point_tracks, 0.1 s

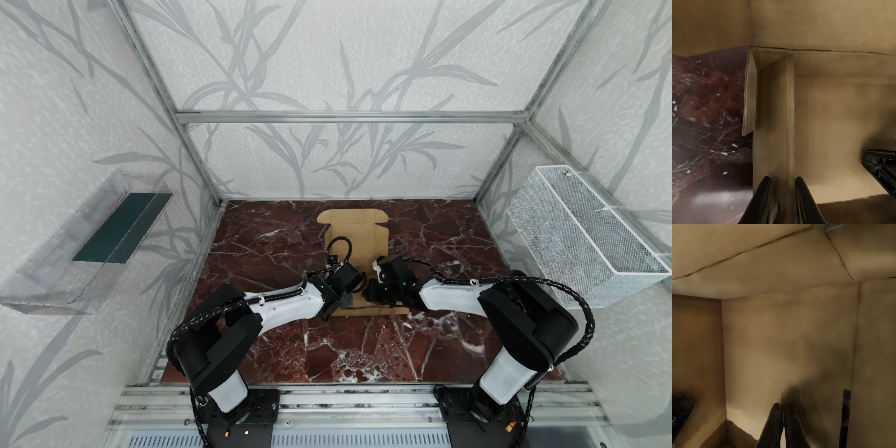R 98 232 824, -54 29 79, 83 34 44, 0. L 5 221 795, 10 19 98, 99 -8 -9, 18. Camera 798, 0 -64 -77
0: (391.7, 291.6, 0.729)
1: (363.3, 293.6, 0.819)
2: (368.0, 294.9, 0.828)
10: (333.1, 296.8, 0.678)
11: (343.3, 293.1, 0.793)
12: (331.5, 293.8, 0.796)

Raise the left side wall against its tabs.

0: (393.4, 295.9, 0.735)
1: (367.1, 299.6, 0.828)
2: (372.0, 301.0, 0.835)
10: (331.5, 299.0, 0.684)
11: (336.7, 296.0, 0.801)
12: (327.0, 296.2, 0.801)
